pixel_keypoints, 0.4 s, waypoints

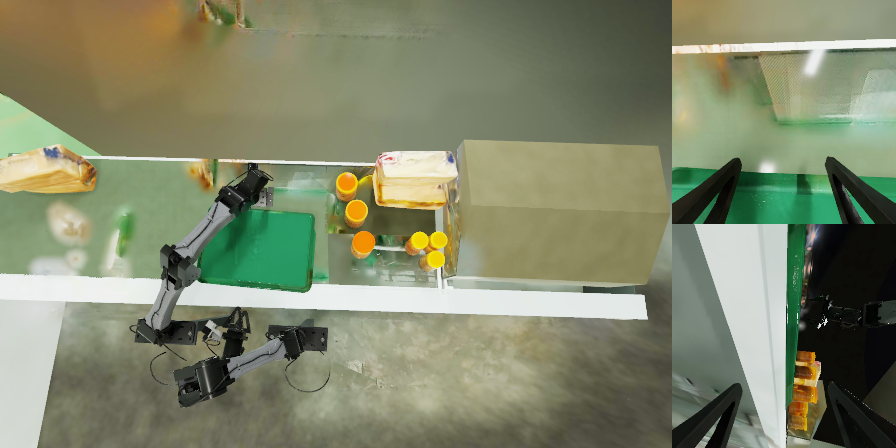R -334 311 1204, 12 -92 38, 2 -38 -92, 92. L -288 -110 1252, 0 -19 98, 100 6 1, 92. Camera 1262, 1 -22 -98

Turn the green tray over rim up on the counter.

R398685500409635500402628500 L414465525435459522408456522
